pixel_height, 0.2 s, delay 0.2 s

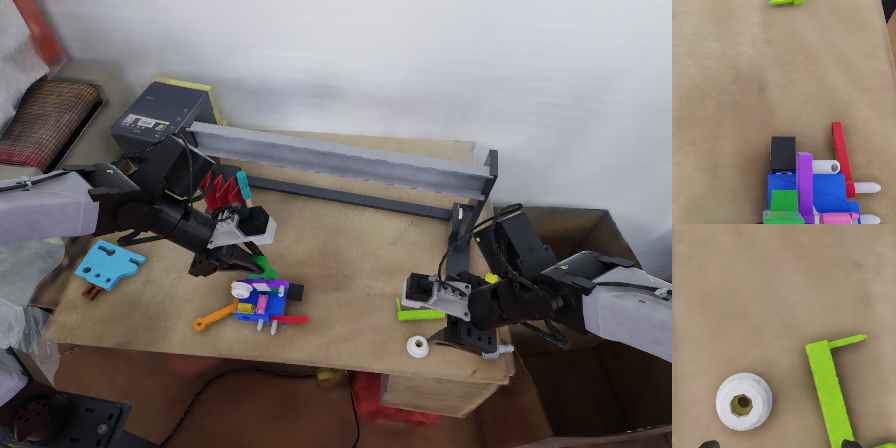R 156 612 250, -50 86 14, 18 -5 98, 53. L -123 565 328, 71 70 -8, -13 2 -99, 14. Camera 673, 0 81 58, 100 0 0

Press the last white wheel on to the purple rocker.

R439338053493496500501 L249277085493499511486
